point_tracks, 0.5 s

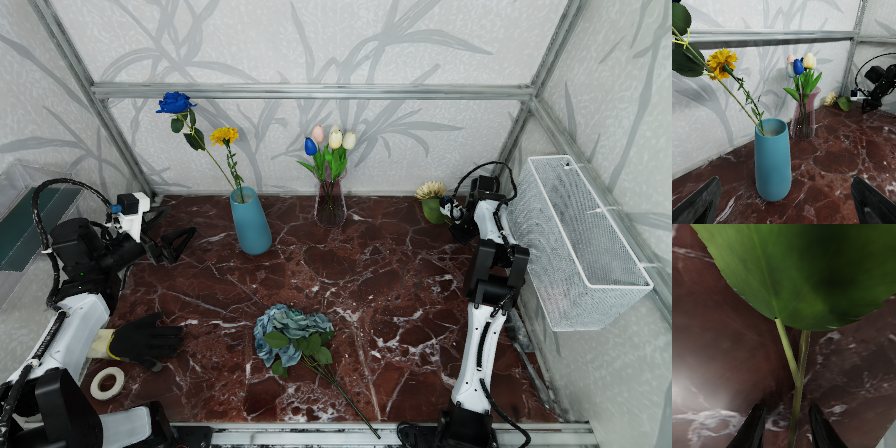R 389 39 1095, 6 38 92, 83 -53 16, 28. L -344 -7 766, 65 -52 56, 76 49 -43, 95. Camera 885, 0 -64 -77
0: (473.2, 221.8, 0.984)
1: (455.4, 240.8, 1.091)
2: (467.5, 232.5, 1.099)
10: (123.0, 252.0, 0.699)
11: (192.9, 233.9, 0.742)
12: (162.7, 208.4, 0.791)

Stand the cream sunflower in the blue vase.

0: (472.9, 221.3, 0.987)
1: (455.1, 239.3, 1.095)
2: (467.5, 231.1, 1.102)
10: (123.0, 252.1, 0.699)
11: (192.9, 233.9, 0.742)
12: (162.7, 208.4, 0.791)
